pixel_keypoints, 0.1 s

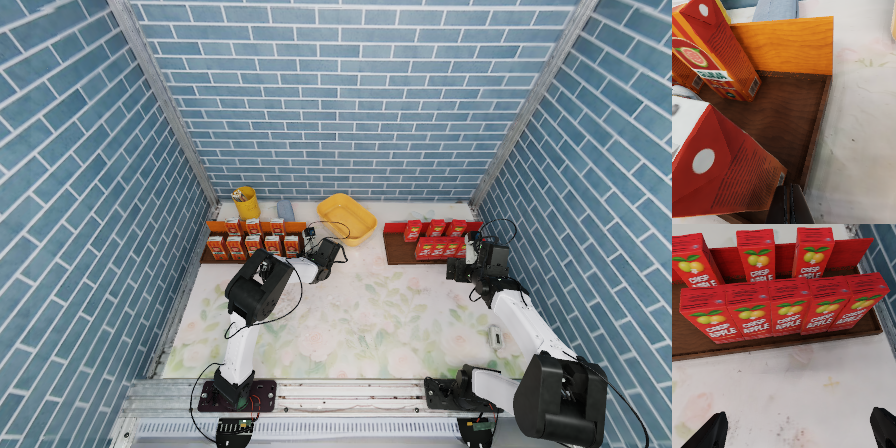R 405 128 863, 12 -10 99, 99 3 -12, 91. L -119 108 1017, -41 -22 89, 91 -8 40, 4. Camera 890, 1 -64 -77

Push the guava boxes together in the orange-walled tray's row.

R642577500607559501648562499 L474560503466542502463543506
